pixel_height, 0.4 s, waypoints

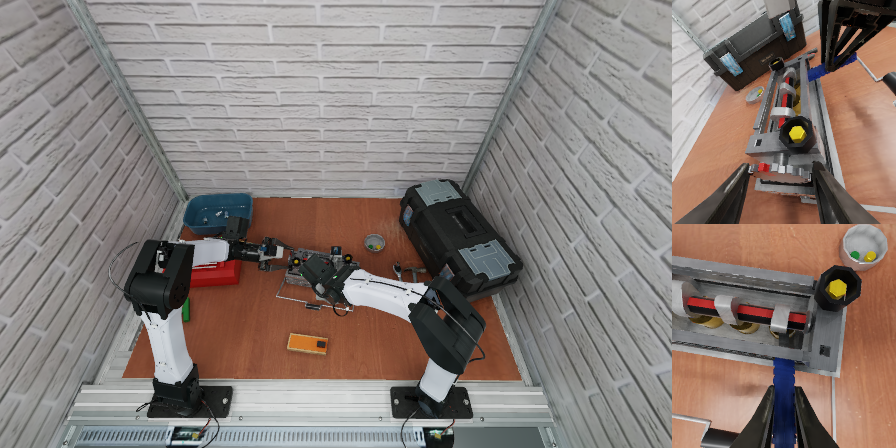R 2 799 416, 2 85 53, 100 0 -4, 19. L -145 795 514, 93 36 7, -10 44 -89, 52. Camera 886, 0 77 64, 100 -1 0

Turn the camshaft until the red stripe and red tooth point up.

R335286087500500500481 L288257091500498501516
